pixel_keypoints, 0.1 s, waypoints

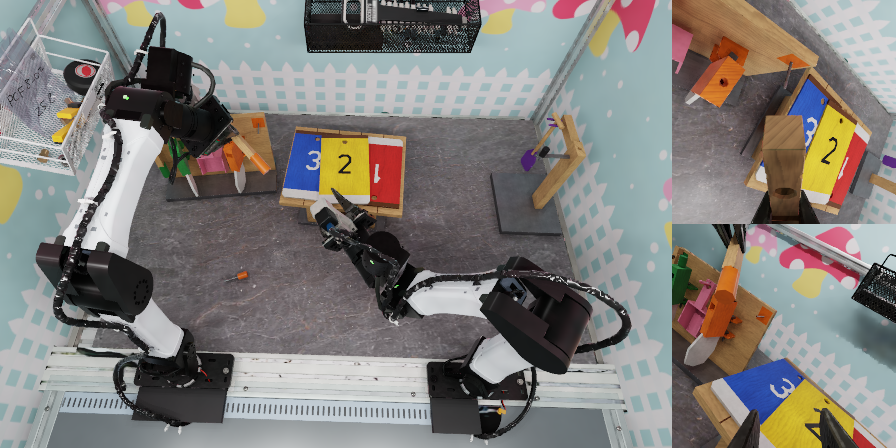R -15 -48 812, -51 -77 37, 75 -61 -23, 37. L -208 -180 813, 35 -6 94, 72 -62 -31, 14. Camera 922, 0 -48 -87

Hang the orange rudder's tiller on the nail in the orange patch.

R533537493490479500514450500 L356351499399360502392370497
